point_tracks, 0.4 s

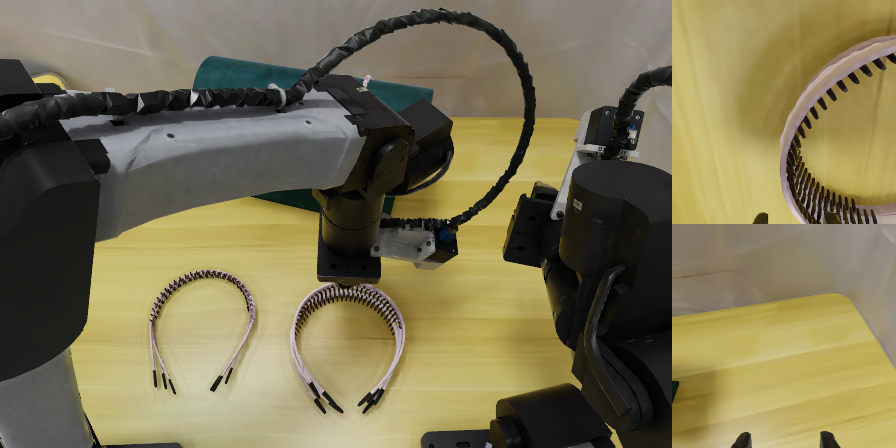R 220 -29 482, 22 -51 83, 97 19 -14, 31. L 12 57 578, -2 53 85, -3 85 -53, 25. Camera 592, 2 -54 -84
0: (580.2, 264.5, 0.383)
1: (529.5, 190.4, 0.486)
2: (582.6, 199.6, 0.479)
10: (351.3, 217.5, 0.476)
11: (345.9, 289.0, 0.566)
12: (346.6, 255.0, 0.590)

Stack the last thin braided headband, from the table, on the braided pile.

0: (580.2, 264.6, 0.383)
1: (529.4, 190.4, 0.486)
2: (582.7, 199.6, 0.479)
10: (280.2, 196.6, 0.438)
11: (298.1, 269.8, 0.534)
12: (290.8, 233.7, 0.555)
